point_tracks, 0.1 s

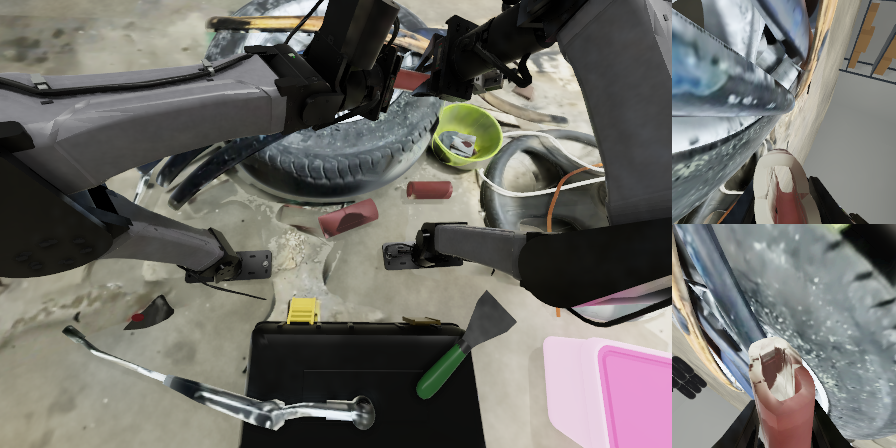R 158 -268 409, -38 -23 90, -5 97 22, 35. L 101 -270 402, 58 -51 64, 17 -69 -70, 36. Camera 568, 4 -30 -95
0: (483.3, 50.3, 0.302)
1: (422.4, 64.9, 0.403)
2: (418.3, 97.8, 0.415)
10: (357.3, 84.1, 0.326)
11: (396.3, 59.4, 0.383)
12: (385.9, 94.6, 0.422)

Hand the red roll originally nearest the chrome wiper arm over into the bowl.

0: (483.0, 49.9, 0.305)
1: (423.8, 65.3, 0.407)
2: (419.7, 96.7, 0.419)
10: (357.3, 84.2, 0.326)
11: (396.5, 58.8, 0.383)
12: (385.6, 95.4, 0.423)
